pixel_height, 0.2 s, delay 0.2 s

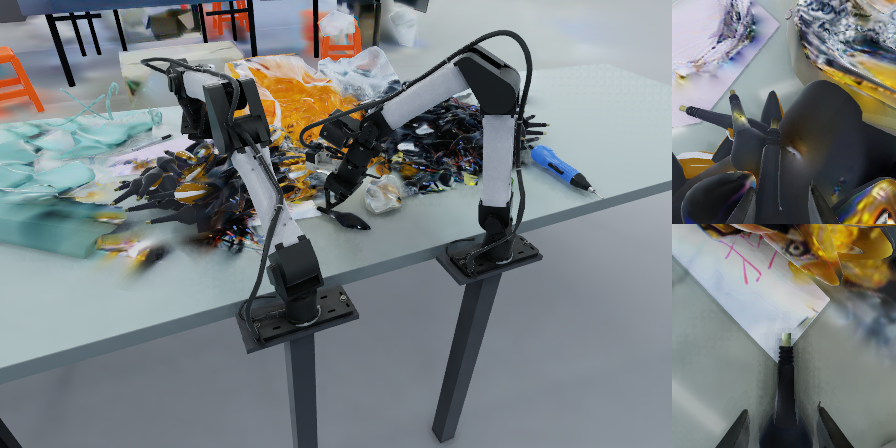R 0 627 953, -37 91 17, 47 3 88, 42. L -333 550 1129, -1 83 56, 100 -1 3, 33. Camera 678, 0 59 81, 100 -1 0

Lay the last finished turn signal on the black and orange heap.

R336216008500501495501 L205132158500498504501
